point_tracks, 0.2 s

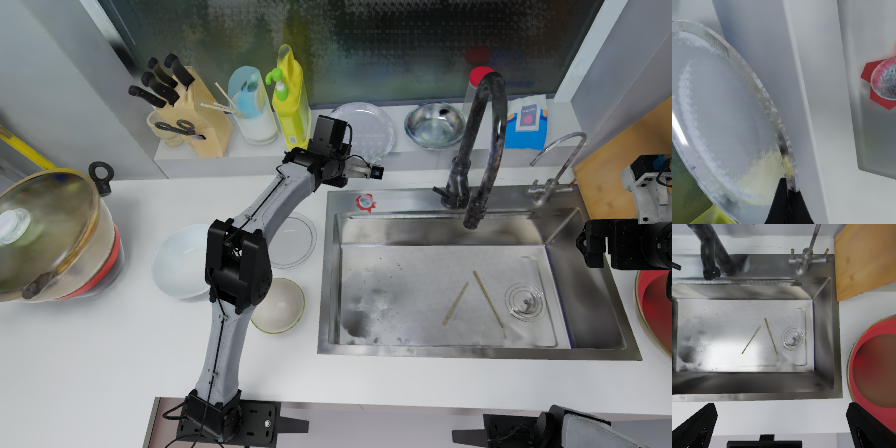R 422 28 560, 13 2 99, 99 -1 -13, 95. L 21 -155 949, 29 -18 94, -19 95 24, 2. Camera 1068, -10 -49 -87
0: (679.7, 245.2, 0.441)
1: (575.8, 242.6, 0.567)
2: (658.6, 242.1, 0.552)
10: (330.0, 164.7, 0.836)
11: (343.5, 167.6, 0.952)
12: (345.2, 158.9, 0.946)

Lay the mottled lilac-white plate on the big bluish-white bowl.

10: (330.1, 163.4, 0.832)
11: (343.8, 165.4, 0.947)
12: (345.2, 157.6, 0.942)
